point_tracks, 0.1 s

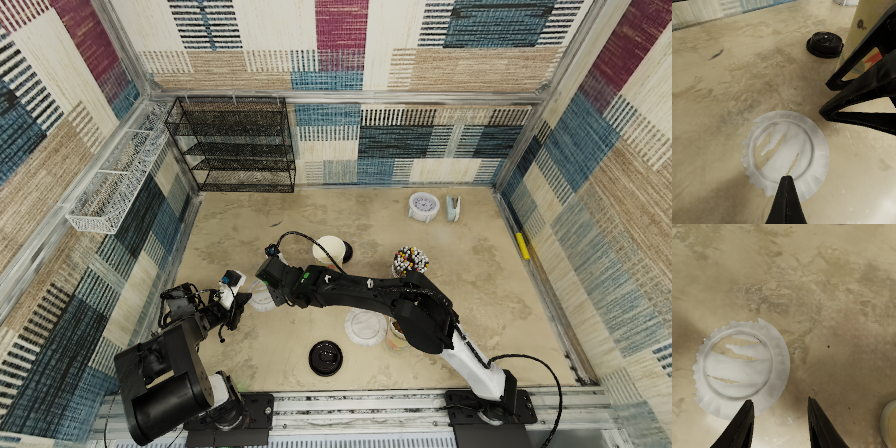R -149 167 893, -34 7 94, 85 -41 33, 41. L -244 201 871, 53 -22 82, 80 46 -40, 0. Camera 872, 0 -62 -78
0: (292.2, 288.2, 0.780)
1: (273.7, 288.1, 0.883)
2: (292.9, 277.9, 0.903)
10: (210.2, 316.8, 0.772)
11: (250.0, 299.0, 0.867)
12: (245.1, 295.0, 0.875)

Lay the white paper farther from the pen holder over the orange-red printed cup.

0: (291.2, 288.0, 0.789)
1: (273.4, 287.7, 0.892)
2: (292.1, 277.6, 0.911)
10: (210.2, 316.8, 0.772)
11: (250.1, 299.0, 0.867)
12: (245.1, 295.0, 0.875)
